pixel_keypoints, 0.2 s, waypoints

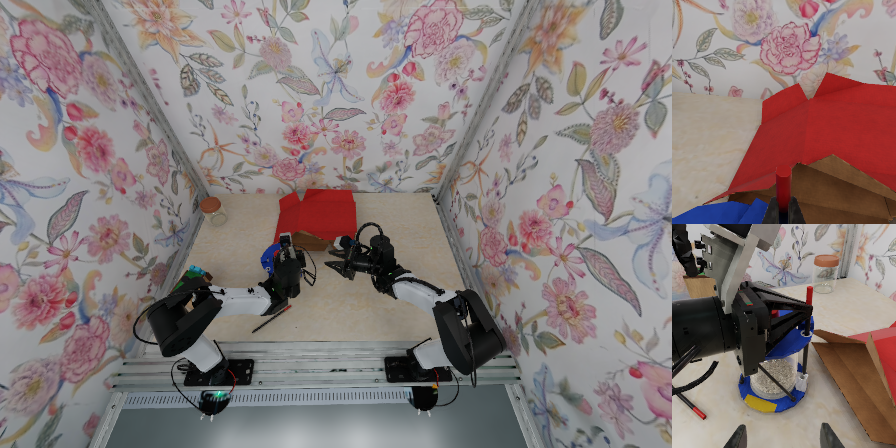R -19 113 808, -93 -9 36, 30 -73 61, 41. L -164 69 860, -16 -70 70, 99 -13 10, 6. Camera 881, 0 -63 -78

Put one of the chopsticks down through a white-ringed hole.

R529559500491561504497542496 L455569486455526490451527491
